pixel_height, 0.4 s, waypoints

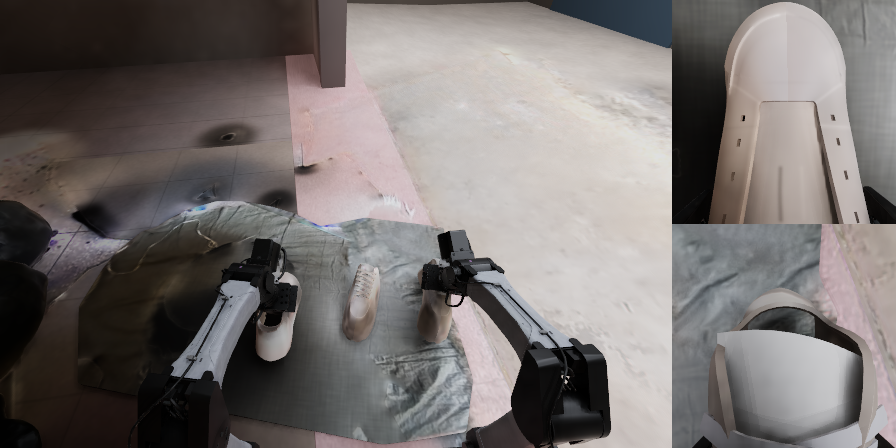R 289 711 454, 9 88 47, 98 1 -20, 70. L -165 709 392, 0 95 33, 100 2 -6, 85. Camera 856, 0 72 69, 100 0 0

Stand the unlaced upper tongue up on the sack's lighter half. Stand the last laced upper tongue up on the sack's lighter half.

R415277151504509498496 L313278153504525497495
